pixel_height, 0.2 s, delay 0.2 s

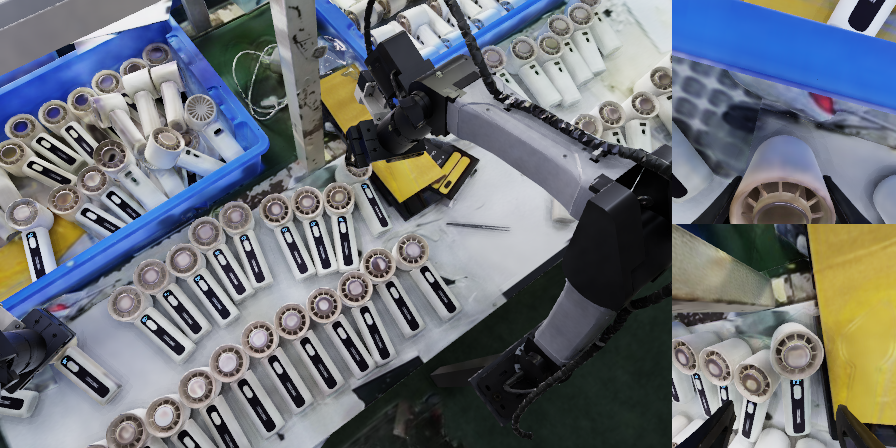R 52 639 369, -35 93 14, 89 28 36, 73. L -462 701 67, -27 95 18, 62 3 79, 57. Camera 761, -1 93 36, 100 1 0

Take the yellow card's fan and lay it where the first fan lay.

R365158116498497501501 L054344044500501496487
